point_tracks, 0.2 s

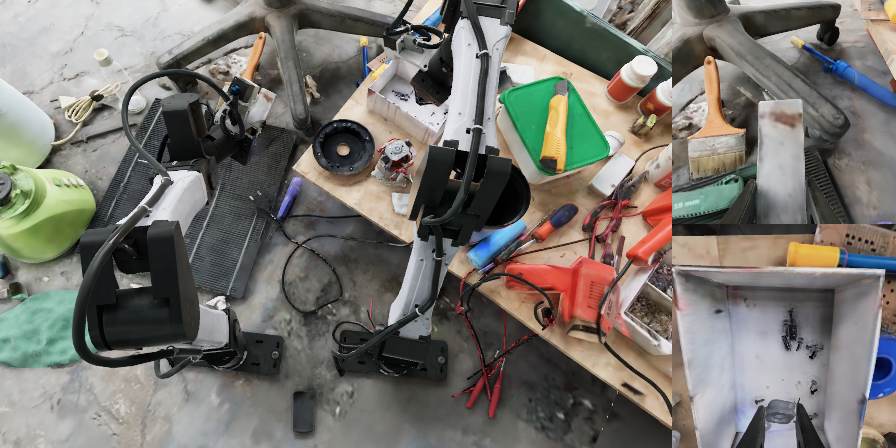R 160 -234 793, -17 15 97, 60 -77 22, 19. L -158 -197 831, 42 -54 73, 84 53 -9, 32. Camera 842, 1 -33 -94
0: (452.2, 61.4, 0.676)
1: (418.0, 103.0, 0.788)
2: (429.9, 88.0, 0.797)
10: (213.9, 146.1, 0.743)
11: (264.3, 127.3, 0.829)
12: (241.9, 113.5, 0.833)

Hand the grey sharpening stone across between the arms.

0: (451.7, 59.2, 0.679)
1: (419.6, 98.4, 0.793)
2: (428.3, 87.8, 0.800)
10: (208.6, 141.1, 0.720)
11: (260.0, 116.2, 0.798)
12: (242.0, 103.4, 0.799)
